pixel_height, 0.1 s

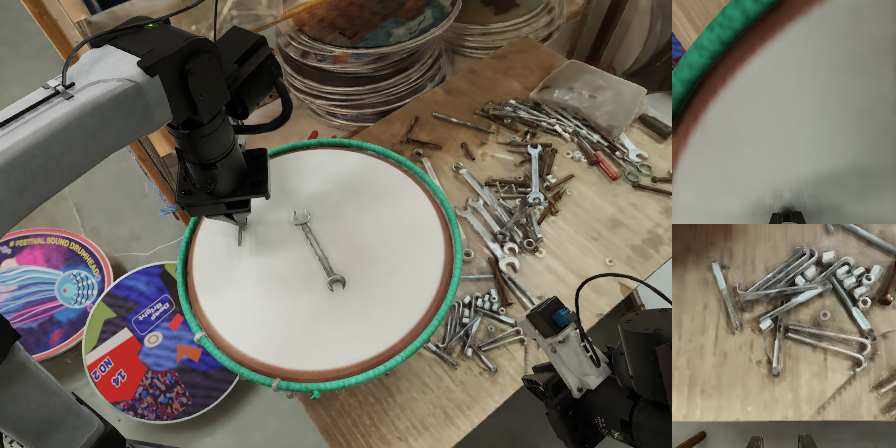R 188 580 148, -39 79 48, 81 5 58, 18. L -161 487 333, -2 100 3, 100 1 9, 5. Camera 655, -7 84 54, 100 8 0

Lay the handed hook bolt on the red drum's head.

R537379075500500500501 L241216168500500500495
